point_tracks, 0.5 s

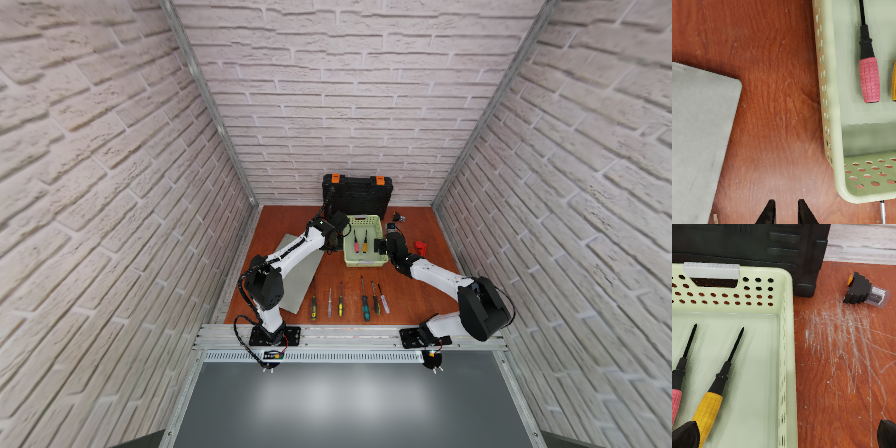R 242 75 908, 0 -33 94, 100 -6 -2, 91. L -12 102 859, 9 32 94, 100 0 -9, 12. Camera 892, 1 -62 -78
0: (393.1, 251.3, 0.795)
1: (374.5, 240.3, 0.910)
2: (397.6, 238.9, 0.907)
10: (330.3, 240.3, 0.746)
11: (336.9, 246.5, 0.857)
12: (329.8, 246.4, 0.860)

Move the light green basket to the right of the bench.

0: (375.4, 246.5, 0.797)
1: (364.7, 239.1, 0.917)
2: (379.6, 238.8, 0.911)
10: (313.7, 247.1, 0.712)
11: (321.0, 252.9, 0.824)
12: (316.5, 252.4, 0.826)
